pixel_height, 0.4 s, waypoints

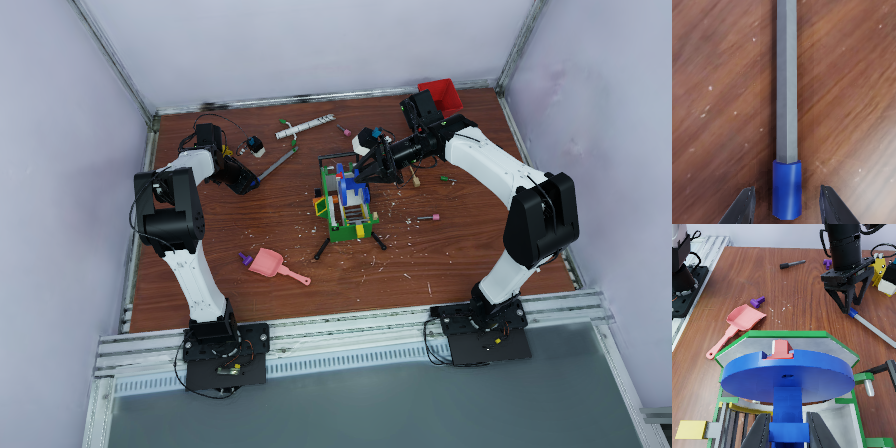R 37 720 499, -86 50 -12, -14 0 99, 19. L -262 906 612, 33 87 36, 73 1 -68, 36. Camera 936, -2 89 46, 100 2 0

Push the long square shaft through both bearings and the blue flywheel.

R359174216500500500481 L253181017500500500501
